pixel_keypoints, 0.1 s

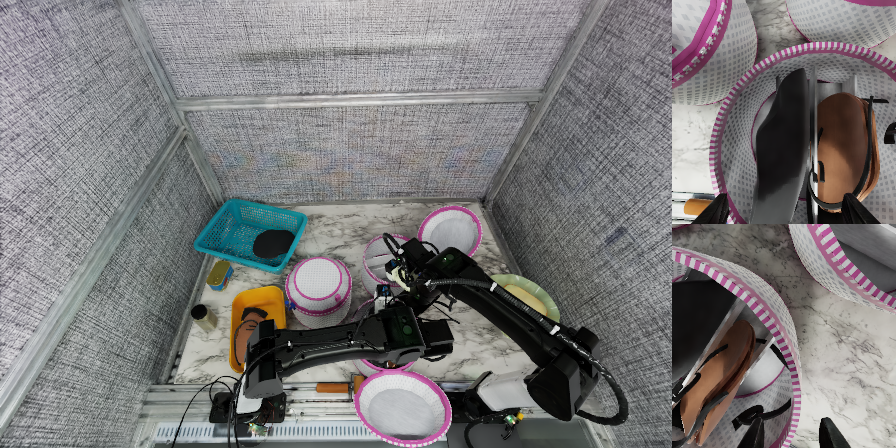R 207 224 770, -7 56 82, 79 -48 39, 29. L 107 272 703, -5 22 97, 100 0 5, 64. Camera 903, -2 -64 -77

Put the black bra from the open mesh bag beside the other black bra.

R589597500570628502580615498 L553673505557660505522661501
